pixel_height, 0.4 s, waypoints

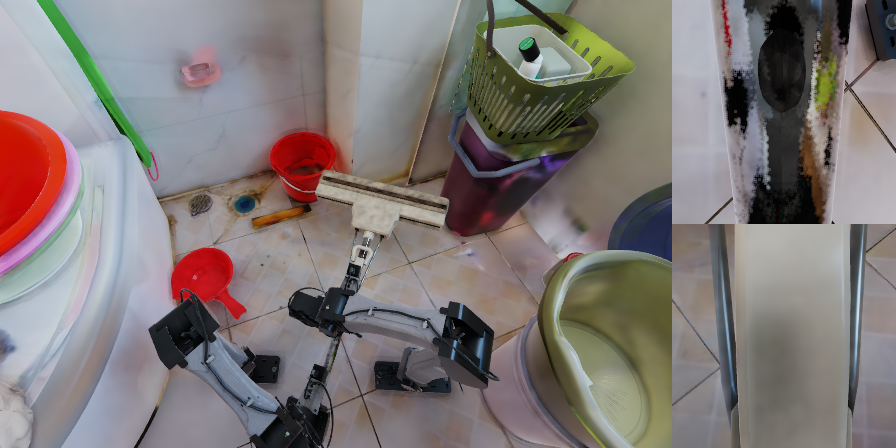R 37 828 296, 23 80 56, 94 -4 -33, 31. L -40 890 44, 32 91 27, 91 -22 -36, 19. Camera 957, 0 84 55, 100 0 0

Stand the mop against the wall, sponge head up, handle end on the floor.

R355253300537468468469 L354371163539477477481
